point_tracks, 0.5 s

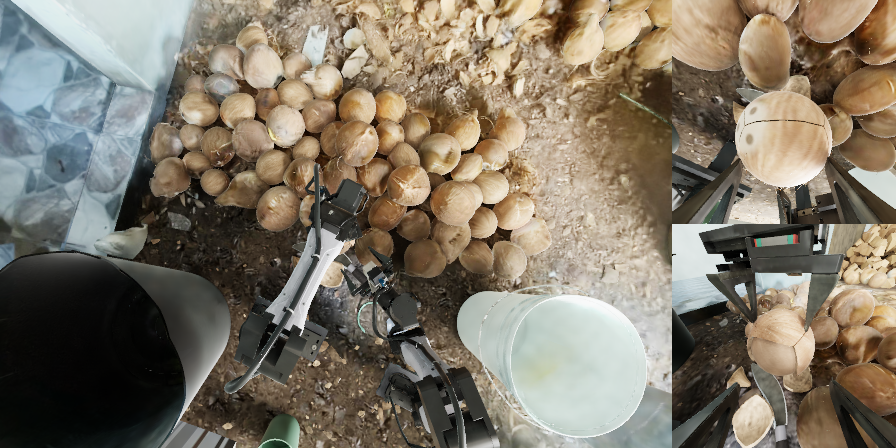R 59 102 842, -60 -73 34, 79 -59 13, 91. L -5 29 822, 0 13 99, 95 -31 4, 82. Camera 1045, 0 -10 -100
0: (386.5, 297.1, 0.801)
1: (341.4, 274.0, 0.835)
2: (373.6, 249.1, 0.849)
10: (333.7, 229.8, 0.703)
11: (352.1, 228.8, 0.825)
12: (315.7, 240.8, 0.820)

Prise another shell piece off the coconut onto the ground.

0: (352.5, 310.2, 0.783)
1: (325.5, 265.9, 0.818)
2: (367.4, 261.1, 0.823)
10: (344.7, 208.6, 0.670)
11: (345.3, 205.6, 0.796)
12: (338.1, 237.7, 0.777)
